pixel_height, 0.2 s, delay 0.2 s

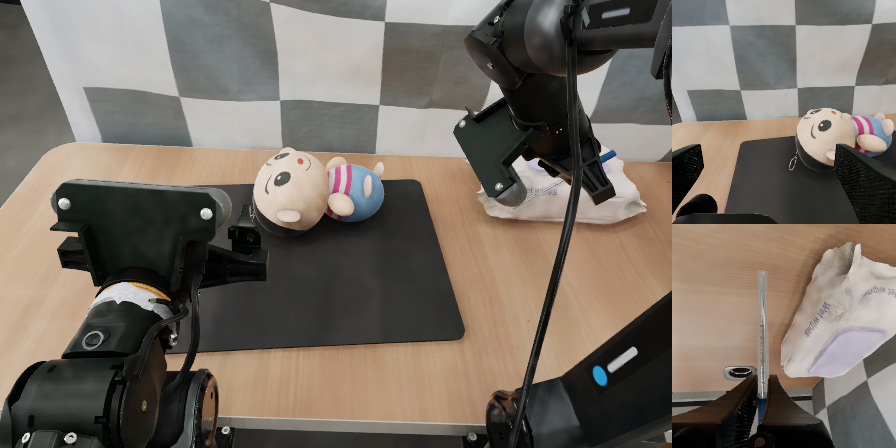R 272 329 431, 58 79 22, -20 -12 97, 7. L -137 314 338, 1 21 98, 100 6 -2, 100. Camera 467, 1 69 72, 100 -1 0

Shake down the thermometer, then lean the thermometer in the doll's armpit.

R566175135500502507493 L189215153500500500500
